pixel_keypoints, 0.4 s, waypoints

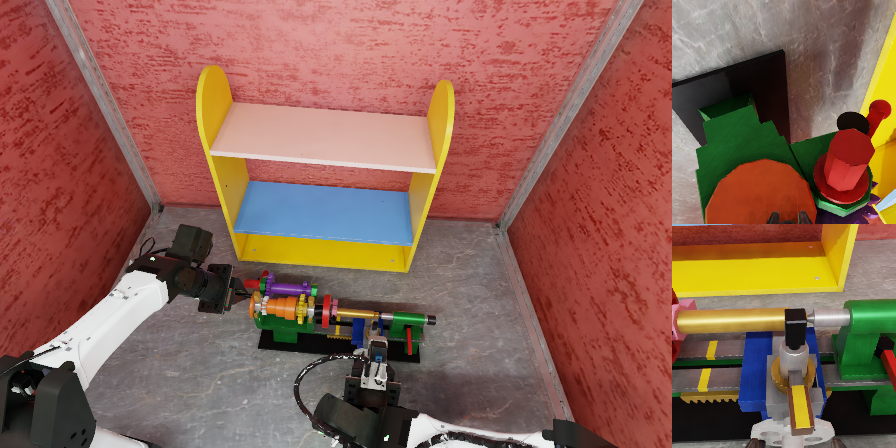R 75 280 734, 10 -44 89, 99 10 -6, 34. L -214 163 806, 45 34 83, 12 -94 32, 9. Camera 882, 3 -66 -75

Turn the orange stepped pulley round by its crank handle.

R535778500525698500548703500 L370607525408620517407633519
